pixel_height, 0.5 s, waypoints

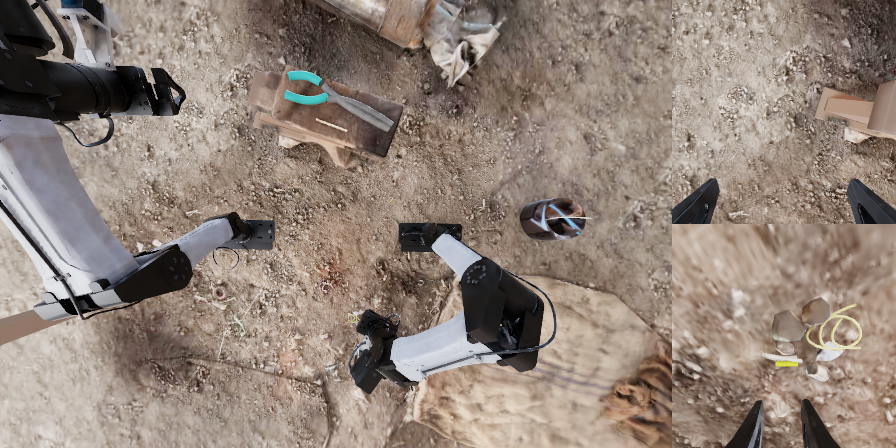R 116 682 -316, 0 100 -7, -88 3 47, 29. L -338 414 231, 0 89 45, 100 0 0, 94. Camera 718, 0 100 -3, 100 0 0

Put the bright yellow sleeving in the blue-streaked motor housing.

R371314007508500496501 L154094304500500500501
